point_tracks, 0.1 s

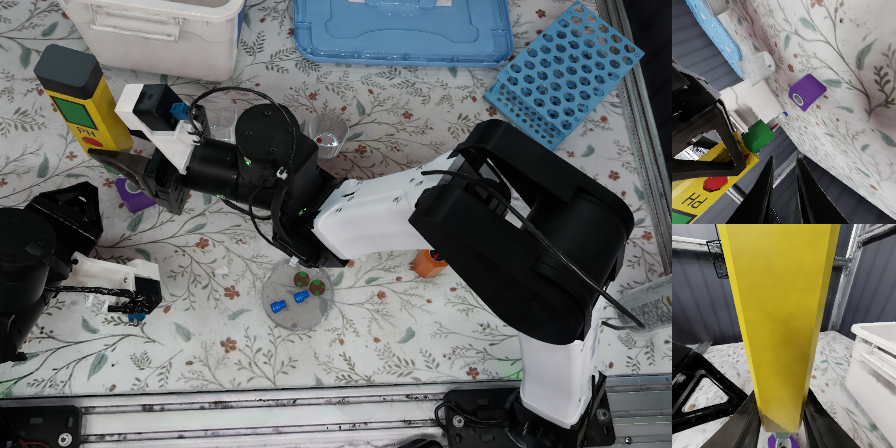R -233 -87 579, -97 -26 0, 24 -90 35, 35. L -267 -25 592, 6 -60 80, -63 60 49, 21. Camera 694, 11 -34 -93
0: (221.8, 170.2, 0.579)
1: (98.3, 162.8, 0.569)
2: (119.0, 117.3, 0.589)
10: (25.0, 276.6, 0.496)
11: (73.9, 211.9, 0.602)
12: (90.1, 187.5, 0.582)

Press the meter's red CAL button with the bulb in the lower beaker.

0: (226.6, 175.0, 0.595)
1: (113.7, 153.3, 0.593)
2: (121.1, 137.3, 0.600)
10: (24.8, 276.5, 0.496)
11: (74.1, 211.6, 0.602)
12: (89.9, 187.9, 0.582)
